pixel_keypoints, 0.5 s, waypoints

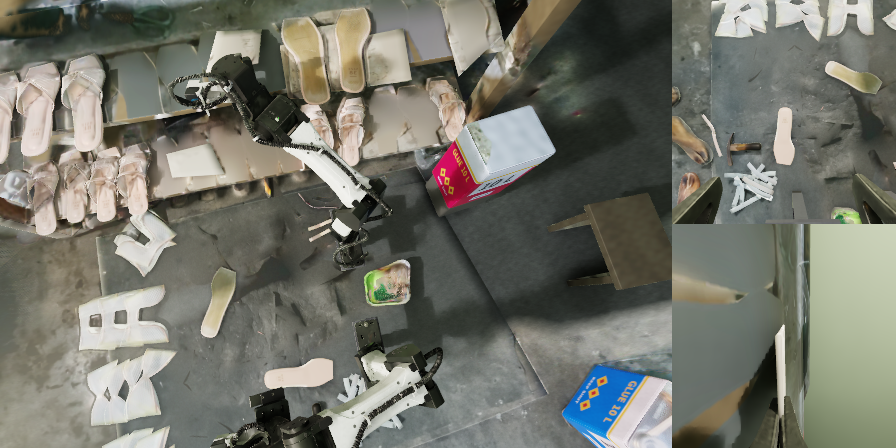R -232 -351 745, -42 -73 53, -5 -56 -82, 3. L -154 418 700, -47 30 83, -19 -95 24, 94. Camera 1294, 0 -24 -97

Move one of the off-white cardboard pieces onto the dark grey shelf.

R413309499398271496396261503 L446817500
